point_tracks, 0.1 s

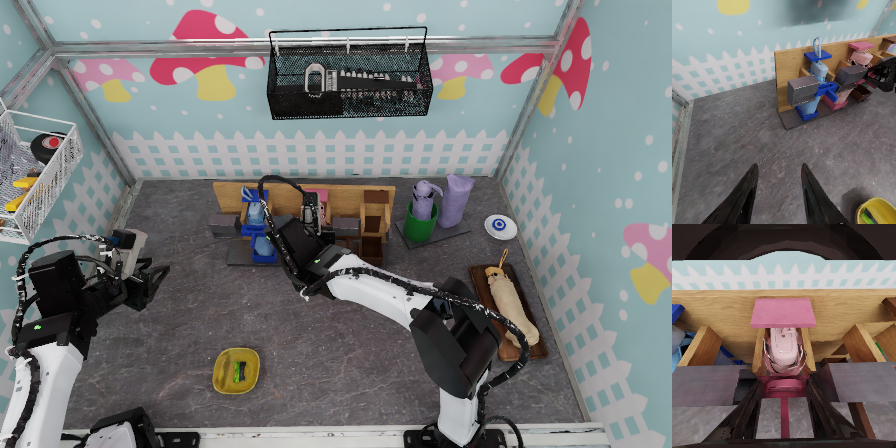R -49 13 877, 4 -38 92, 100 2 -4, 48. L -362 86 782, 37 -34 86, 91 32 -26, 43. Camera 882, 0 -61 -79
0: (308.4, 254.1, 0.767)
1: (299.1, 229.6, 0.878)
2: (329.1, 230.1, 0.876)
10: (102.6, 297.1, 0.679)
11: (168.1, 272.4, 0.774)
12: (143.3, 261.3, 0.791)

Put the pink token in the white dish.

0: (307.9, 253.1, 0.771)
1: (298.4, 229.2, 0.883)
2: (328.2, 229.8, 0.881)
10: (102.6, 297.0, 0.679)
11: (168.0, 272.4, 0.774)
12: (143.3, 261.4, 0.791)
